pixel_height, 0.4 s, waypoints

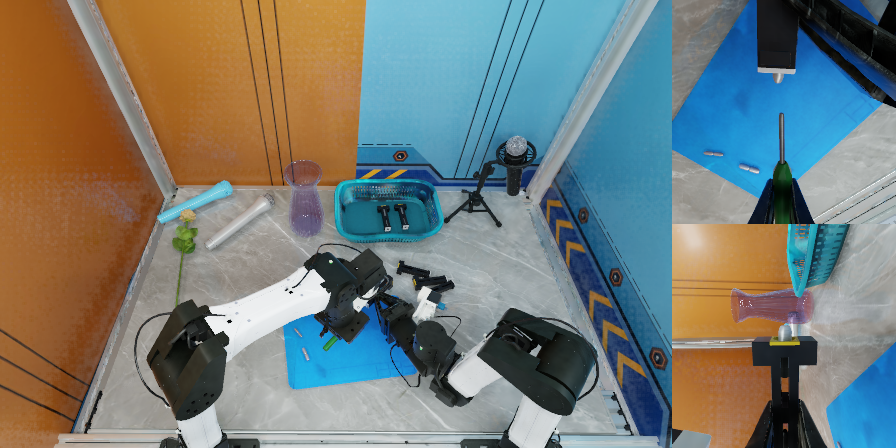R 100 787 435, -50 9 86, 8 99 -6, 16. L 18 784 357, 9 99 10, 75 0 -67, 11. Camera 900, 0 77 64, 100 -1 0

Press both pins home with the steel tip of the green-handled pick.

R380297109498502501484 L345327115499500500489
